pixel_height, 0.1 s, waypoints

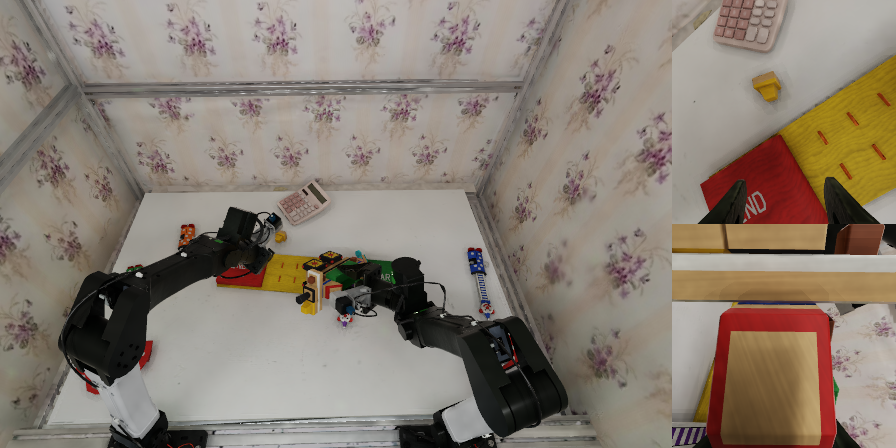R 22 746 458, -80 30 52, 1 -86 51, 52. L -193 782 563, 20 78 59, 77 24 -59, 55. Camera 878, 1 76 65, 100 -1 0

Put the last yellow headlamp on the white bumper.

R342278134500500500459 L271239073504483477500
